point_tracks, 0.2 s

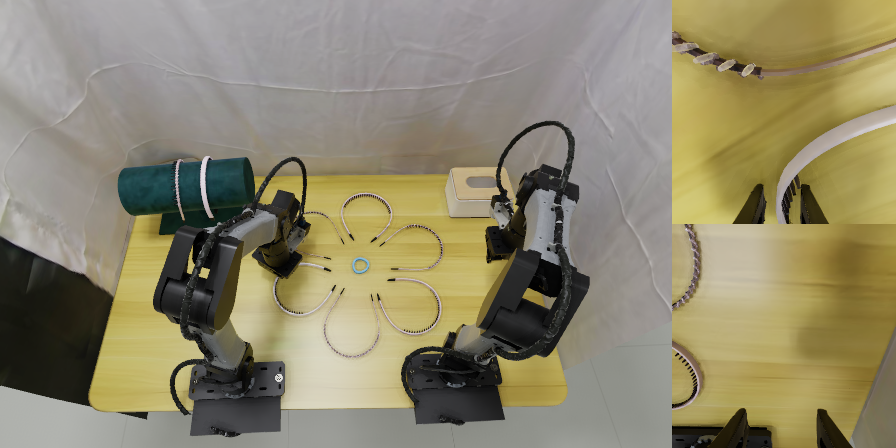R 360 76 888, 0 52 85, 100 -4 2, 45. L -134 117 990, 0 52 86, 84 46 -28, 25. Camera 925, 0 -51 -86
0: (521.4, 230.6, 0.785)
1: (485.7, 259.1, 0.887)
2: (514.8, 257.7, 0.888)
10: (275.2, 249.2, 0.887)
11: (288.8, 276.4, 0.984)
12: (274.1, 267.4, 0.996)

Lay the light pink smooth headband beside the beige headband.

0: (521.5, 230.6, 0.785)
1: (486.0, 259.1, 0.887)
2: (514.7, 257.8, 0.888)
10: (274.2, 246.7, 0.873)
11: (288.6, 274.2, 0.970)
12: (272.9, 264.9, 0.983)
